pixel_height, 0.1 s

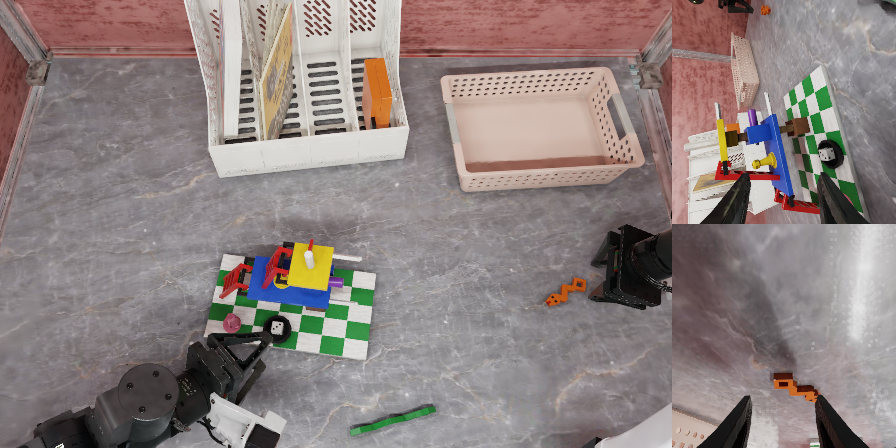R 388 807 278, -26 96 7, -27 0 -96, 49. L -104 723 151, 68 46 57, -25 88 -41, 51. Camera 847, -1 91 42, 100 1 0

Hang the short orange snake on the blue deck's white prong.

R589283019501500500499 L259354125500500500502
